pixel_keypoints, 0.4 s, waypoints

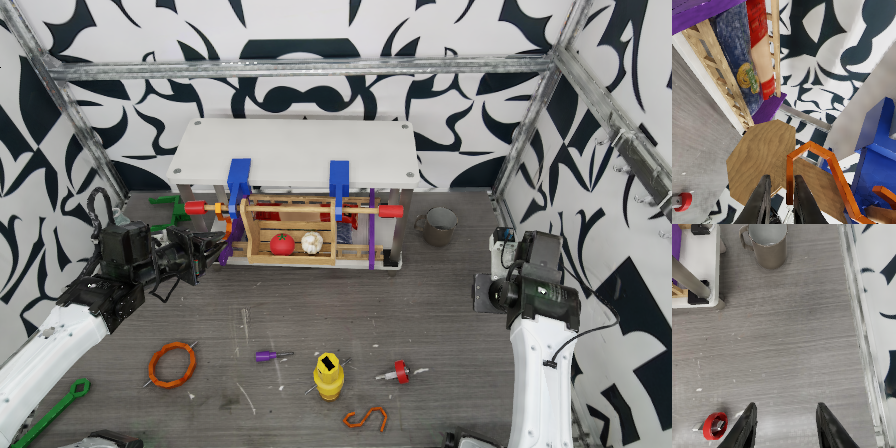R 289 126 754, 6 9 99, 100 6 -6, 44. L -228 33 781, 59 -31 75, 1 -92 -39, 18. Camera 889, -1 -63 -77

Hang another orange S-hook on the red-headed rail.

R666648471623640473658625479 L294577437357527446358554447
